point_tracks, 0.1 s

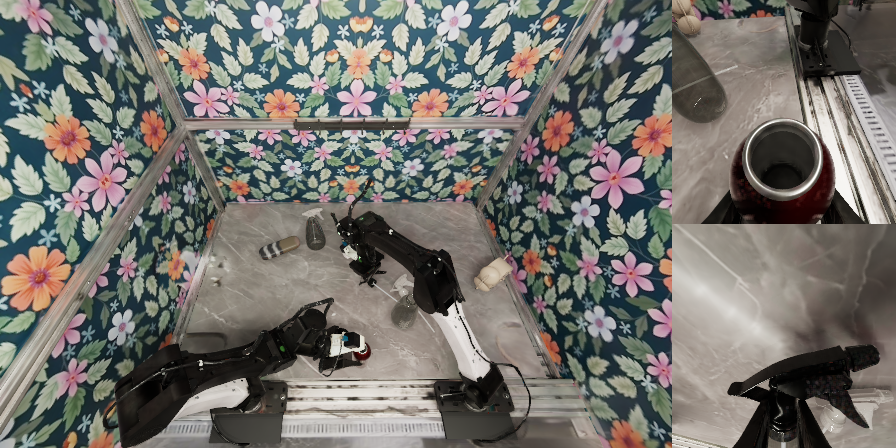R 109 178 932, 13 72 68, 73 -53 42, 19. L 57 349 741, 88 32 34, -5 79 -61, 48. Camera 903, 0 -64 -77
0: (366.1, 253.6, 0.850)
1: (364.2, 280.0, 0.924)
2: (372.0, 273.0, 0.940)
10: (316.9, 345.7, 0.700)
11: (357.1, 367.1, 0.720)
12: (357.2, 340.0, 0.762)

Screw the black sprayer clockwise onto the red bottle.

0: (366.8, 253.0, 0.845)
1: (366.0, 278.6, 0.920)
2: (371.4, 273.7, 0.932)
10: (316.9, 345.7, 0.699)
11: (356.9, 365.2, 0.723)
12: (356.9, 342.3, 0.759)
